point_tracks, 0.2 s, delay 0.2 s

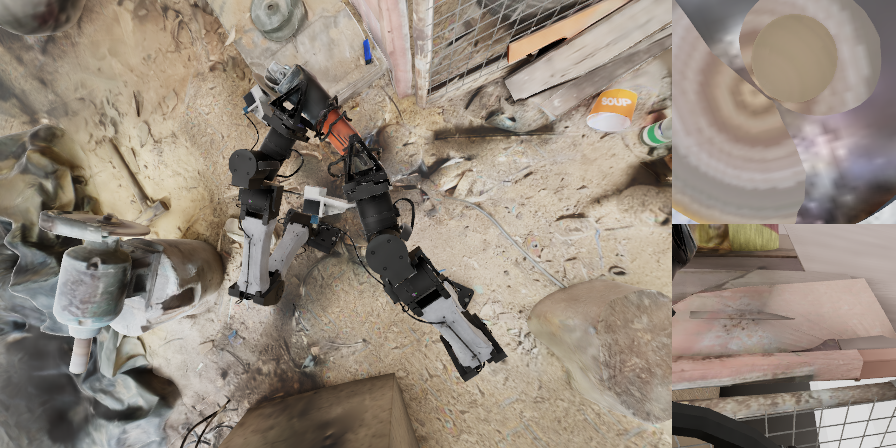R 31 -130 527, -29 -95 -6, -21 12 -97, 3. L -55 -258 648, 54 -79 -28, -33 10 -94, 54. Camera 1118, -21 2 -98
0: (377.3, 214.4, 0.534)
1: (356.7, 143.1, 0.538)
2: (354.4, 141.4, 0.516)
10: (277.7, 144.7, 0.681)
11: (299.8, 86.5, 0.614)
12: (315.4, 96.9, 0.683)

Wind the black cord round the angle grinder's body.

0: (360.8, 177.0, 0.527)
1: (324.8, 110.6, 0.528)
2: (322.9, 108.2, 0.508)
10: (274.4, 145.0, 0.667)
11: (298.9, 89.0, 0.604)
12: (306.8, 91.4, 0.635)
